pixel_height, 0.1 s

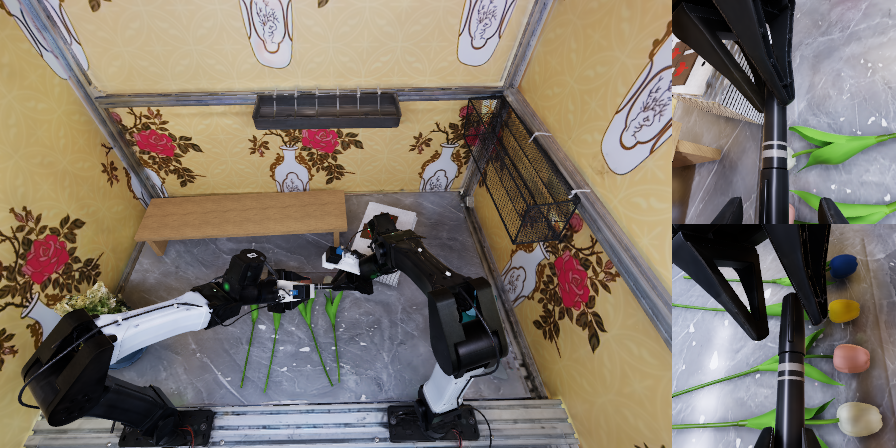R -13 737 421, -78 63 -5, -3 5 100, 15. L -94 740 410, 76 54 35, 1 54 -84, 43. Camera 878, -1 76 64, 100 2 0

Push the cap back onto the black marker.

R336284141500500500485 L301289141500500500501
